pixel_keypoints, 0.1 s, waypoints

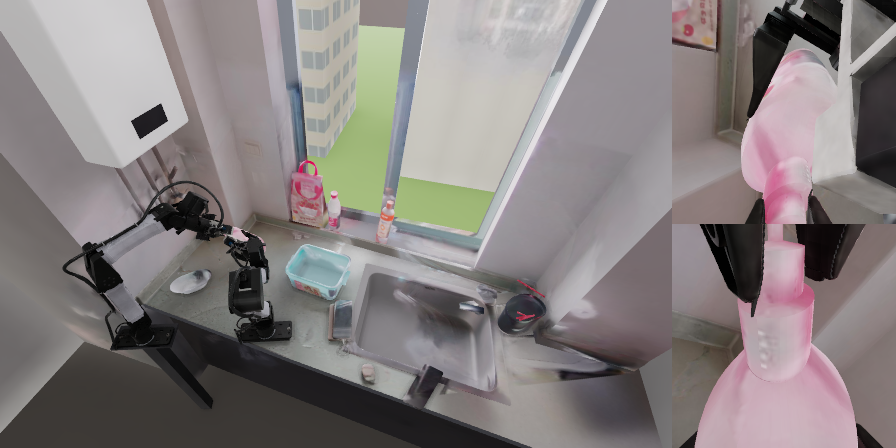R -411 64 1307, -66 -49 57, 60 -80 -1, 70. L -452 31 1234, 41 26 87, -16 96 -21, 20. Camera 1165, 0 -72 -70

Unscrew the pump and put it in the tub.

R417545498399528496405514496 L364501510387517511387510509
